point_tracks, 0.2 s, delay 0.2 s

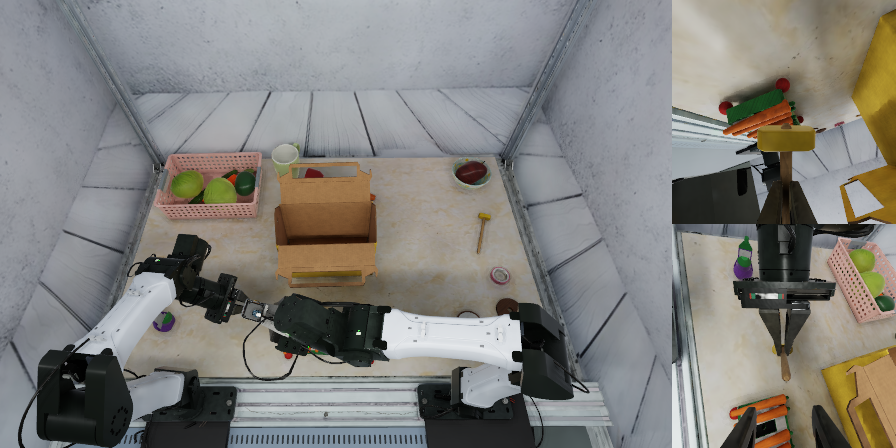R -119 183 759, -65 -1 76, 29 -93 23, 37. L -187 188 865, 73 38 58, 28 -93 25, 6. Camera 950, -2 -55 -83
0: (312.2, 329.4, 0.667)
1: (271.3, 330.4, 0.752)
2: (280.6, 302.2, 0.766)
10: (204.0, 292.7, 0.796)
11: (255.0, 301.5, 0.868)
12: (251.1, 313.0, 0.861)

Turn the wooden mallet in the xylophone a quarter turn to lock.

0: (308.9, 326.5, 0.682)
1: (266.4, 328.5, 0.762)
2: (274.9, 300.8, 0.776)
10: (203.9, 292.7, 0.796)
11: (254.6, 302.9, 0.867)
12: (251.6, 311.6, 0.862)
